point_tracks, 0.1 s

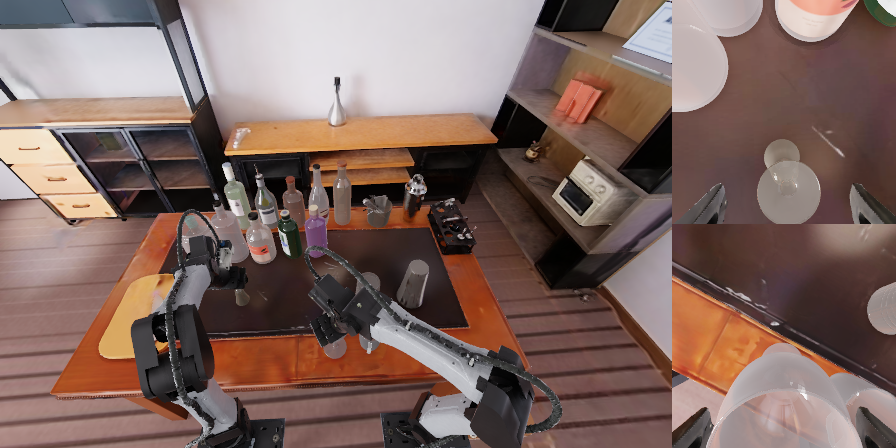R -2 260 726, -20 38 90, 85 -39 35, 93. L -331 182 885, 7 29 96, 100 -5 -5, 79. Camera 872, 0 -70 -72
0: (345.5, 319.0, 0.618)
1: (316.3, 333.5, 0.706)
2: (352.9, 311.7, 0.746)
10: (215.2, 276.6, 0.770)
11: (248.4, 279.8, 0.883)
12: (218.3, 281.1, 0.888)

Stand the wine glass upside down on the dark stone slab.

0: (343.8, 320.3, 0.637)
1: (315.8, 335.1, 0.725)
2: (351.4, 313.3, 0.765)
10: (210.8, 269.9, 0.736)
11: (250.3, 271.9, 0.845)
12: (215.7, 275.3, 0.857)
